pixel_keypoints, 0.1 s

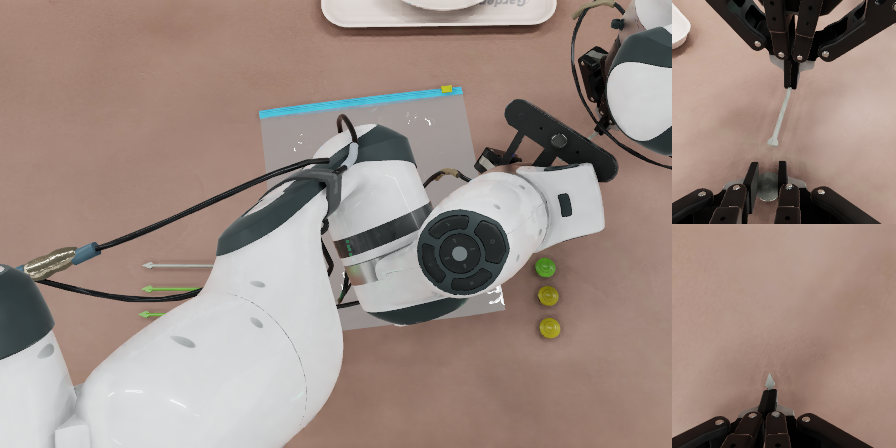R 318 -118 911, 2 35 94, 60 74 -29, 2. L 246 -55 917, 43 -23 87, 78 58 -23, 20. Camera 865, -2 -35 -94

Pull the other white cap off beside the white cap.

R803270500762344499773359501 L682459498711437501697423496
